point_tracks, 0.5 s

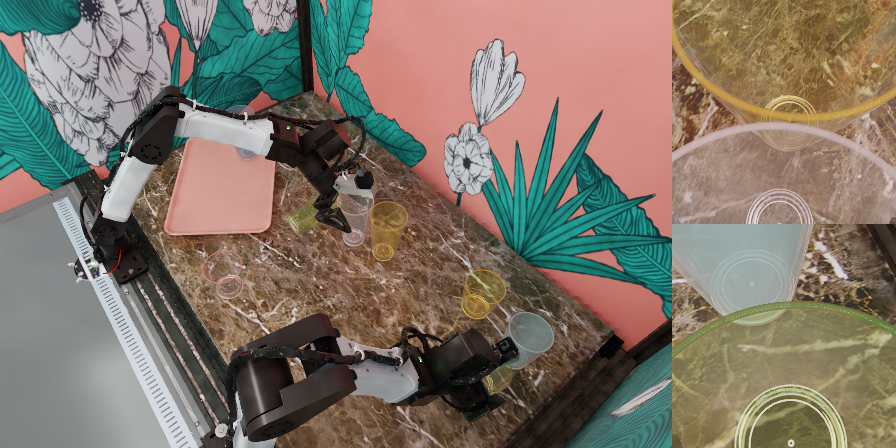R 271 287 827, 67 25 70, 34 73 -59, 90. L 44 -21 1016, 62 70 36, -43 68 -59, 91. Camera 873, 0 -63 -78
0: (448.7, 376.2, 0.743)
1: (464.9, 350.1, 0.860)
2: (496.2, 405.1, 0.795)
10: (322.0, 176.9, 0.973)
11: (344.7, 231.7, 0.983)
12: (364.3, 199.5, 1.048)

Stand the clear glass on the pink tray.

0: (447.6, 377.7, 0.749)
1: (462.9, 351.5, 0.867)
2: (494.4, 407.1, 0.801)
10: (322.0, 175.4, 0.973)
11: (348.3, 225.2, 0.994)
12: (361.9, 200.8, 1.042)
